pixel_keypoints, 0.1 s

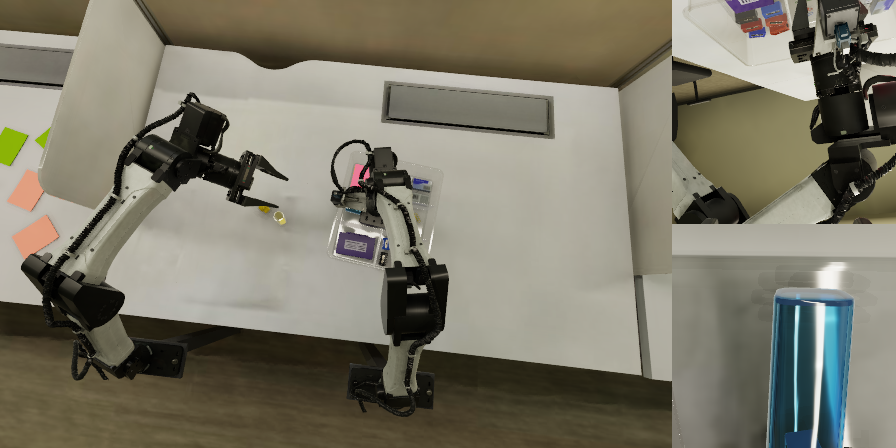R 95 -27 894, -7 21 97, 22 -95 22, 39. L -121 -67 683, 86 31 41, 33 -94 3, 56. Camera 883, 0 -21 -98

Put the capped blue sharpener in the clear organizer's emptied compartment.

R545465447534498458539461455 L384419500448424500436480500
